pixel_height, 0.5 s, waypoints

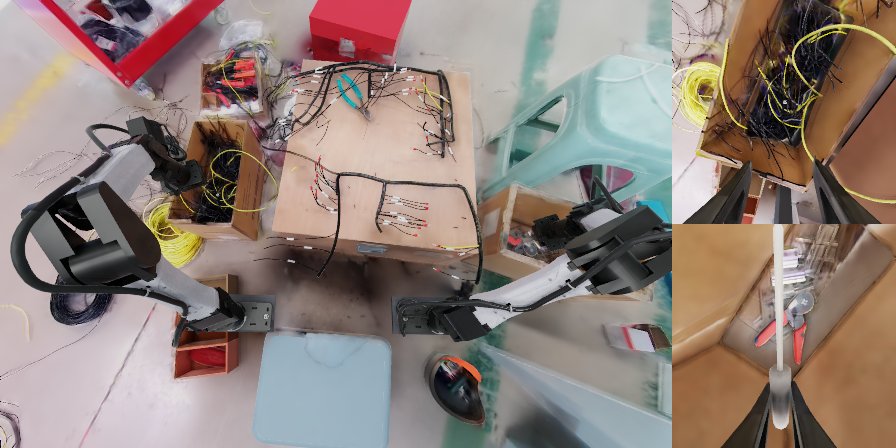R 661 809 187, 20 98 7, 28 1 -96, 16. L -415 681 316, -7 98 18, 93 0 36, 54. Camera 1011, 0 96 28, 100 0 0

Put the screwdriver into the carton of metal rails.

R535239197499501501517 L195185331500500500501
